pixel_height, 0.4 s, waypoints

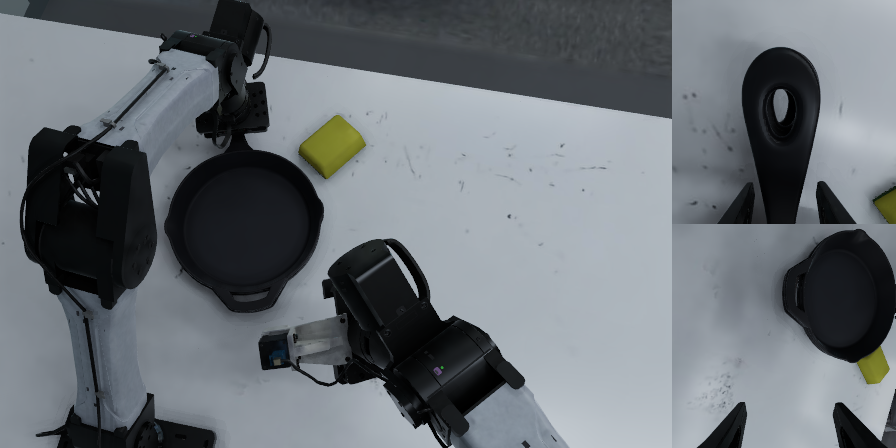R 0 658 135, -39 86 34, -13 -42 90, 65. L -151 766 459, -4 97 25, 99 0 13, 46. Camera 811, 0 93 36, 100 0 0

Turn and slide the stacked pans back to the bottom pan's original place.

R336316153500500500501 L241128035498501500499
